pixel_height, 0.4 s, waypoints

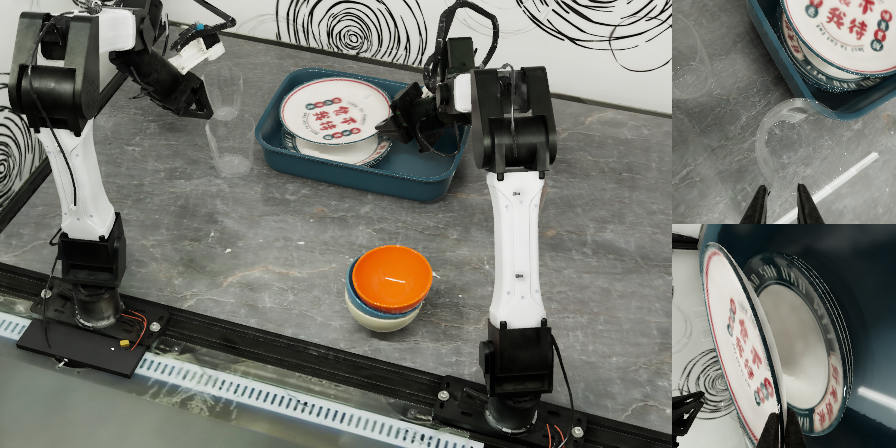R 84 1001 1255, -67 61 43, 51 79 -33, 4. L -219 960 1248, 52 81 27, 67 -19 -72, 20. Camera 1089, 0 70 71, 100 0 0

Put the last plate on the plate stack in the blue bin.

R385137072497500499496 L199102135509497503501
